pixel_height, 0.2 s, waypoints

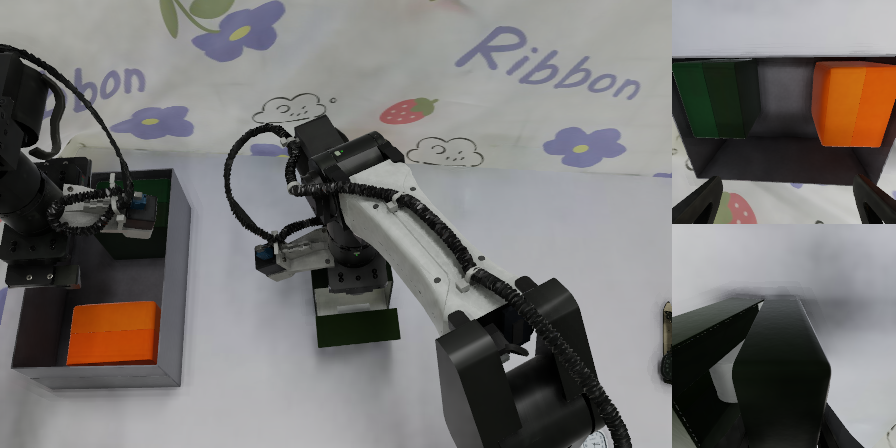R 24 725 288, 4 100 -1, -10 1 99, 38. L -293 627 289, 3 100 6, 5 6 -100, 93. Camera 826, 0 90 44, 100 0 0

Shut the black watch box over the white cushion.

R352270094500500503513 L063236213503500504501
